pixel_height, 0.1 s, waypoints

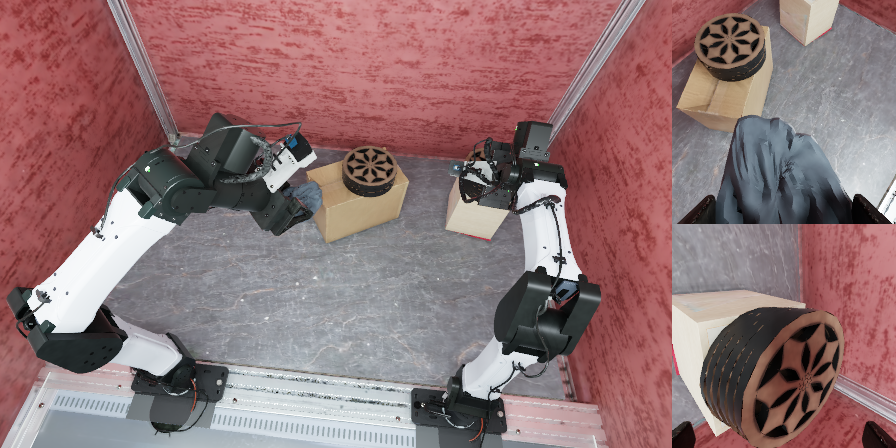R 379 657 592, 9 73 68, 14 -69 72, 95. L -58 534 412, 59 69 41, 57 0 -82, 74. Camera 904, 2 83 56, 100 -3 0

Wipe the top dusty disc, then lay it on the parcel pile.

R496181230488507500501 L295201370500499500459
